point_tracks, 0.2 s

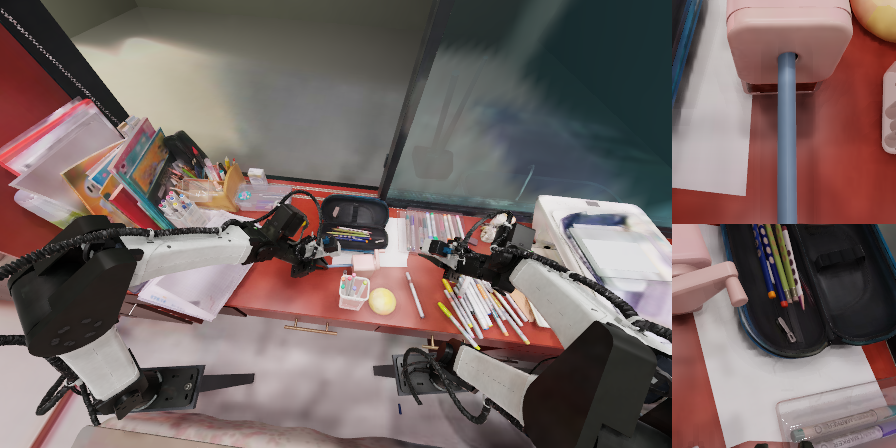R 233 76 586, -66 -14 74, 35 -93 13, 13. L -33 119 626, 68 43 60, 1 81 -59, 6. Camera 637, 4 -55 -83
0: (474.8, 265.2, 0.497)
1: (422.2, 258.5, 0.583)
2: (425.8, 246.8, 0.588)
10: (290.2, 251.1, 0.555)
11: (324.1, 270.3, 0.619)
12: (324.3, 261.8, 0.634)

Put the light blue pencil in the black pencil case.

0: (474.8, 265.2, 0.497)
1: (422.2, 258.4, 0.584)
2: (425.8, 246.9, 0.588)
10: (284.5, 249.0, 0.556)
11: (319.2, 267.2, 0.622)
12: (319.5, 260.7, 0.633)
